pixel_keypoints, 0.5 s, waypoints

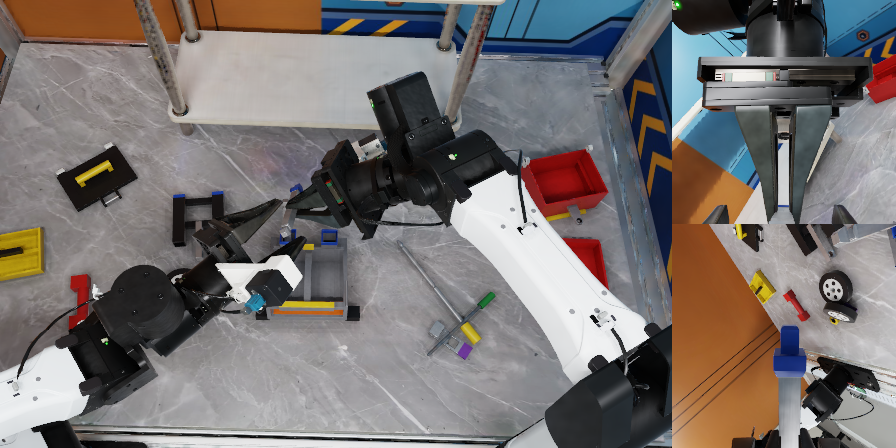R -46 -21 718, -83 22 52, 47 77 42, 10. L -60 2 688, 72 -62 31, 47 77 43, 53. Camera 890, 2 -43 -90

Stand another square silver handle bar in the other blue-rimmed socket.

R547436500458465503466483497 L368602501453512485445493519
